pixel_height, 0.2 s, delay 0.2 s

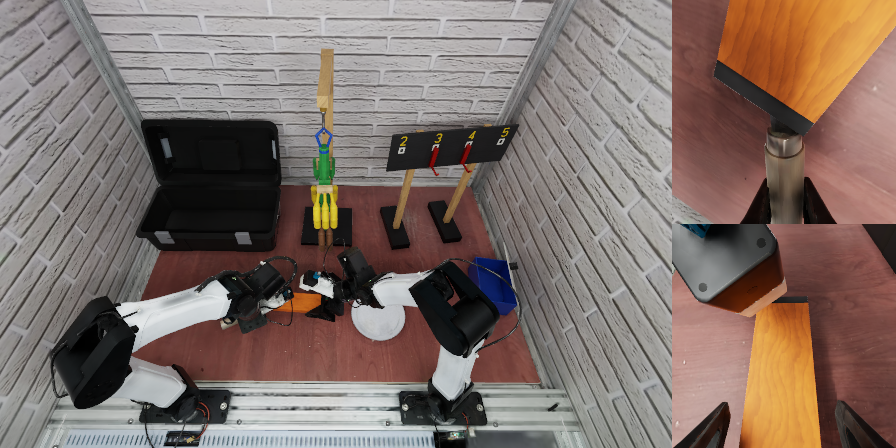R -56 848 394, -81 58 2, 4 3 100, 77. L -218 848 359, -16 94 29, 41 33 -85, 22. Camera 904, 1 79 62, 100 -1 0

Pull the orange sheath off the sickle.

R311301050500502499432 L251313056500500500478
